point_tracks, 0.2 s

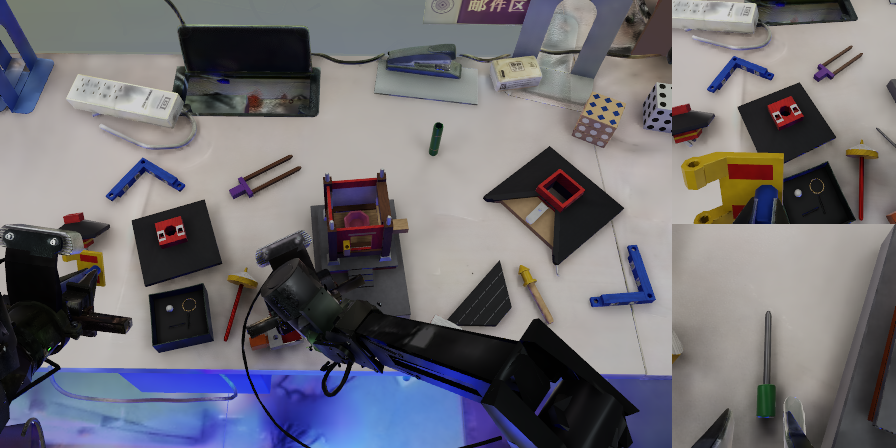R -61 97 903, -29 -15 95, 89 -40 21, 24. L -280 60 699, 14 -43 89, 99 13 -9, 10. Camera 862, -1 -48 -88
0: (315.7, 315.1, 0.790)
1: (280.6, 297.5, 0.898)
2: (308.0, 284.7, 0.908)
10: (24.7, 341.8, 0.592)
11: (100.2, 279.5, 0.698)
12: (74.5, 275.8, 0.701)

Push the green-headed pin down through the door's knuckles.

0: (314.2, 312.8, 0.798)
1: (282.1, 294.7, 0.908)
2: (306.1, 283.6, 0.916)
10: (24.8, 341.8, 0.592)
11: (95.8, 278.9, 0.698)
12: (78.9, 276.5, 0.700)
